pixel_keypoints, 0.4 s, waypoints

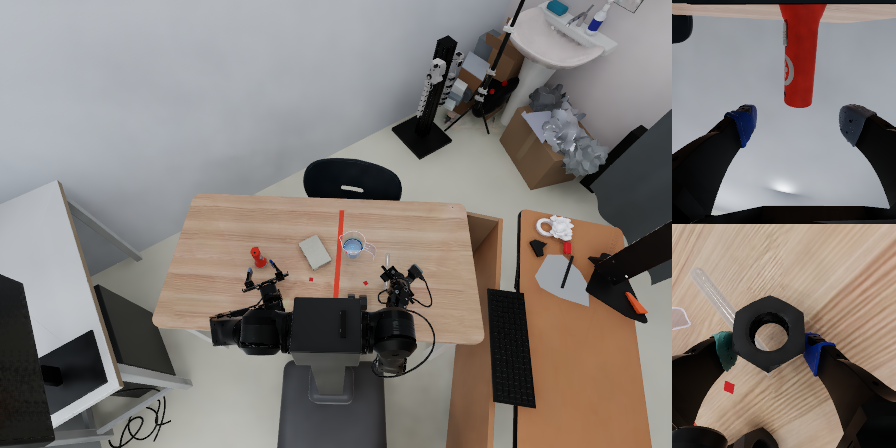R 225 209 1293, 14 -2 99, 64 76 -8, 51. L -272 154 1275, -37 -72 58, -93 34 -16, 69. Camera 1292, -2 -47 -88

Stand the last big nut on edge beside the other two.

R566605474550592472554603478 L434605500413571499438555501
